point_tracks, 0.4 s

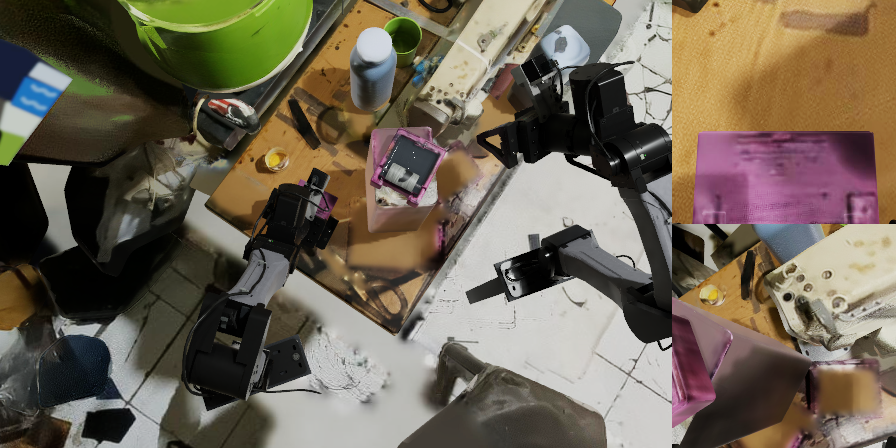R 267 -154 1043, -60 -20 77, 76 -43 48, 92. L -55 -32 1313, 23 -35 91, 89 46 -5, 91. Camera 1301, 0 -19 -98
0: (569.5, 134.0, 0.950)
1: (480.3, 140.1, 1.016)
2: (525.3, 115.1, 1.070)
10: (290.7, 229.9, 1.205)
11: (333.0, 221.0, 1.311)
12: (283.9, 195.5, 1.316)

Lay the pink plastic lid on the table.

0: (569.5, 133.9, 0.950)
1: (480.3, 140.1, 1.016)
2: (525.3, 115.1, 1.070)
10: (287.0, 231.7, 1.181)
11: (329.7, 225.4, 1.289)
12: (279.6, 199.4, 1.296)
